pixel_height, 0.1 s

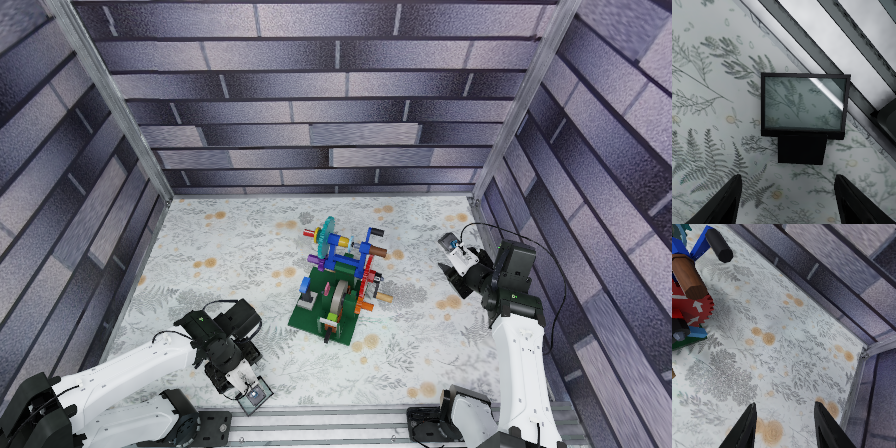R 275 661 424, -28 56 78, 75 -38 54, 43. L -223 838 218, 13 99 -5, -72 6 -69, 69. Camera 903, 0 78 63, 100 0 0

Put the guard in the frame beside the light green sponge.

R449260243500499500501 L240376063494502503501
